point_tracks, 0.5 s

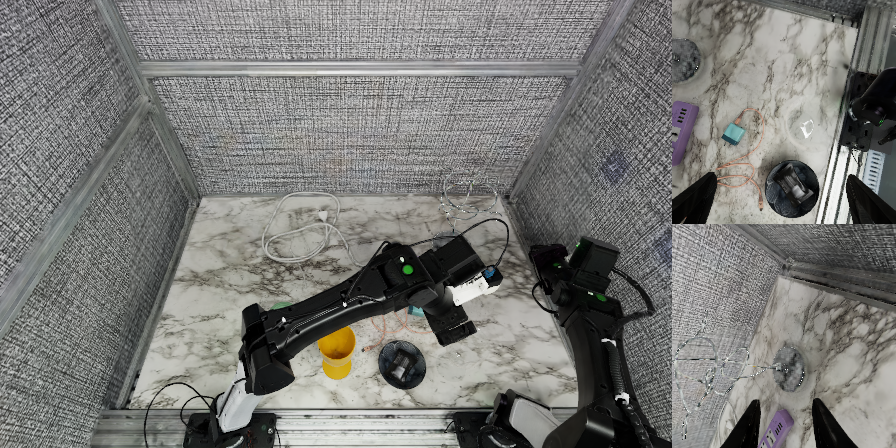R 481 76 796, 15 -29 95, 41 89 21, 38. L 230 174 669, 53 43 73, 25 75 -62, 94. Camera 893, 0 -64 -77
0: (562.9, 277.9, 0.682)
1: (534.4, 245.1, 0.790)
2: (541.4, 266.2, 0.802)
10: (431.6, 294.7, 0.581)
11: (464.6, 338.1, 0.634)
12: (438.1, 286.6, 0.704)

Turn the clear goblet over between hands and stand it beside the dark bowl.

done
